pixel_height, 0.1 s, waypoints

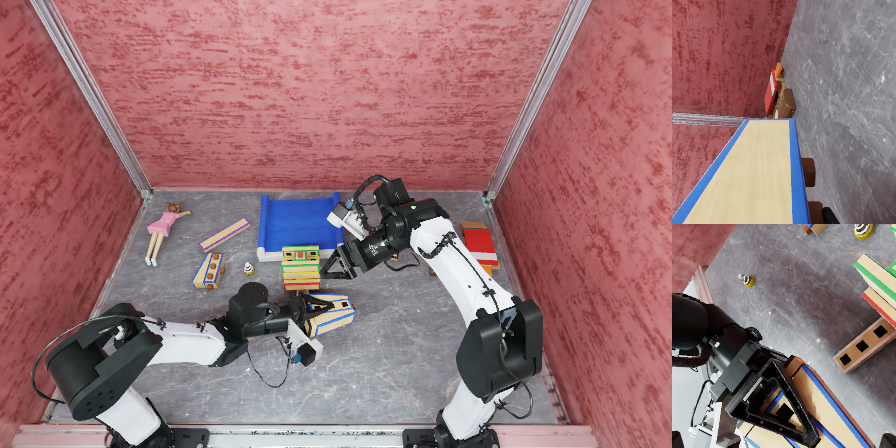R 2 655 422, -78 62 -6, 43 61 67, 95. L -19 766 372, 93 24 26, -17 95 -28, 42. Camera 893, 0 77 64, 100 0 0

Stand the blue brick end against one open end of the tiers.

R342272234498502496501 L326313127498500500458
